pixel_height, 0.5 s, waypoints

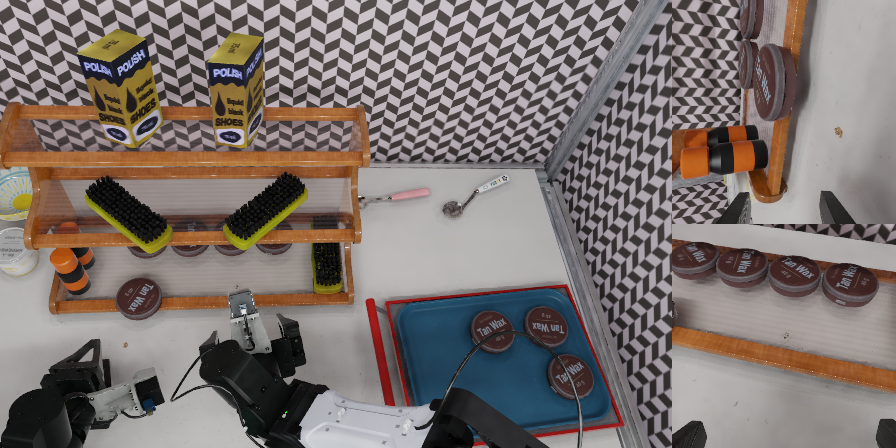R -62 811 345, -22 52 82, 96 -6 29, 93. L -280 835 305, 2 39 92, 15 91 -38, 39. Camera 895, 7 83 56, 100 -9 0

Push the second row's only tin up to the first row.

R305334105496503505501 L131333057500495498501
